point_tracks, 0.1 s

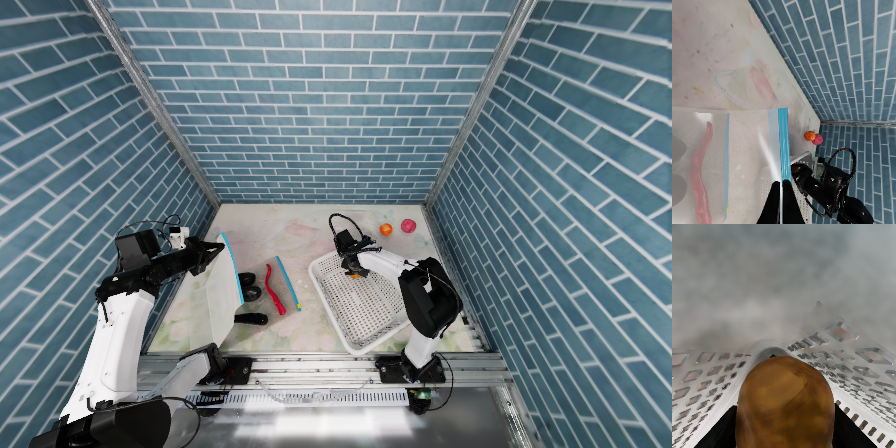R 88 174 835, 14 33 93, 91 33 -25, 60. L -359 69 631, 45 -26 85, 47 -74 -48, 3. Camera 801, 1 -64 -77
0: (356.0, 262.1, 0.723)
1: (348.4, 262.8, 0.845)
2: (366.6, 270.3, 0.825)
10: (176.6, 262.9, 0.528)
11: (220.7, 243.7, 0.625)
12: (219.2, 248.8, 0.636)

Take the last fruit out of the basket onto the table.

0: (352.3, 263.1, 0.692)
1: (349.8, 266.2, 0.808)
2: (359.0, 269.9, 0.798)
10: (190.5, 256.8, 0.545)
11: (228.1, 242.7, 0.654)
12: (225.6, 247.1, 0.661)
